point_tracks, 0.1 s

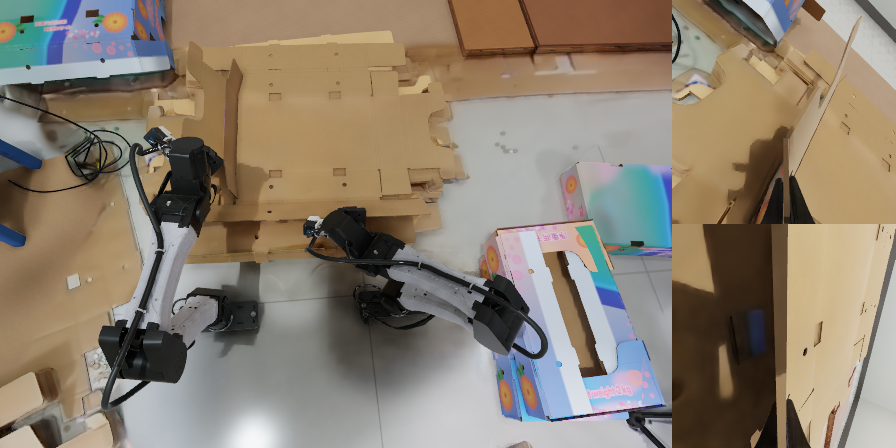R 27 -33 969, -13 -52 84, 1 -85 -53, 3. L -317 -165 867, -26 -59 77, 74 -63 -24, 3. Camera 1017, 3 -36 -93
0: (354.8, 237.0, 0.868)
1: (346.6, 215.0, 0.975)
2: (346.7, 207.2, 0.963)
10: (196.3, 177.9, 0.775)
11: (200.9, 148.6, 0.864)
12: (194.4, 155.3, 0.869)

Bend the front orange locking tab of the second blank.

0: (354.8, 236.9, 0.868)
1: (346.6, 214.5, 0.974)
2: (346.7, 207.7, 0.964)
10: (202.3, 166.0, 0.763)
11: (197.2, 143.2, 0.854)
12: (192.3, 150.3, 0.857)
